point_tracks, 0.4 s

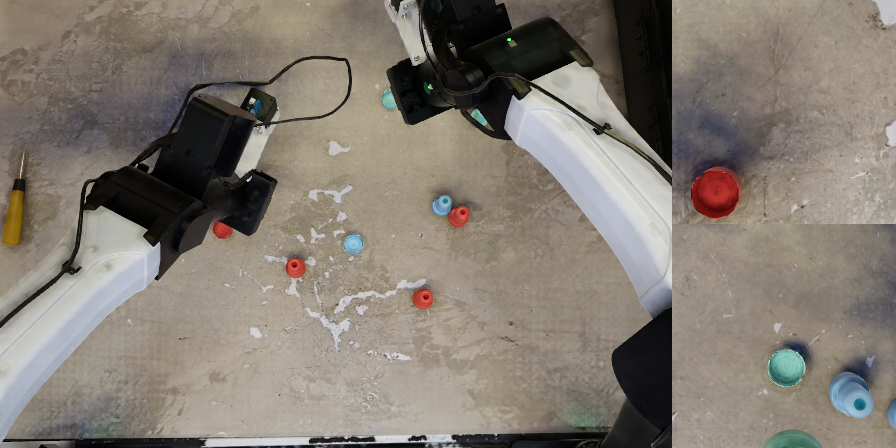R 96 -168 687, -19 -17 97, 91 -41 10, 17. L -109 -51 705, 19 -17 97, 89 44 -9, 43. Camera 752, 1 -21 -98
0: (454.0, 77.0, 0.571)
1: (402.0, 91.0, 0.685)
2: (428.9, 79.4, 0.689)
10: (209.1, 194.6, 0.589)
11: (270.6, 194.1, 0.702)
12: (226.0, 171.8, 0.708)

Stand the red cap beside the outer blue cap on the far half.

0: (436.7, 51.9, 0.581)
1: (395.6, 72.8, 0.698)
2: (411.5, 65.9, 0.700)
10: (179.5, 205.5, 0.589)
11: (246.6, 199.1, 0.701)
12: (201.2, 176.6, 0.707)
